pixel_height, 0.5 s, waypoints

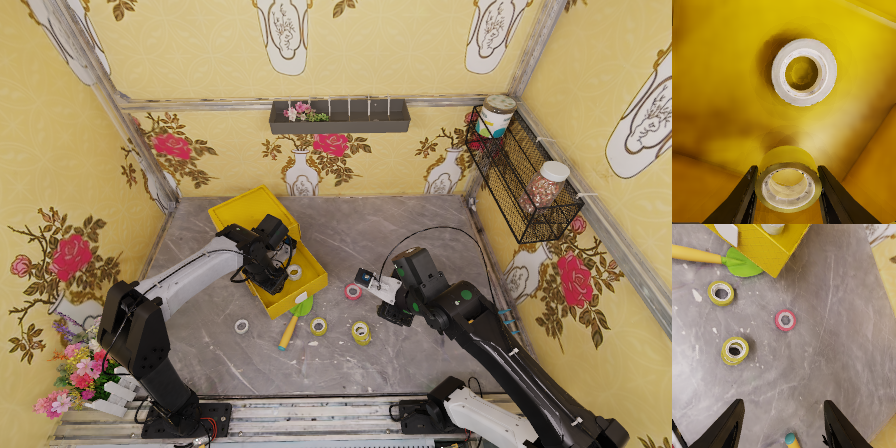R 107 667 346, -33 81 50, 41 -35 84, 59. L -185 763 431, 7 99 15, 82 3 -57, 45. Camera 885, -1 76 65, 100 2 0

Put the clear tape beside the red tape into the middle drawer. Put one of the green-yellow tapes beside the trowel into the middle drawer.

R386295220502499501499 L277286105500503497497
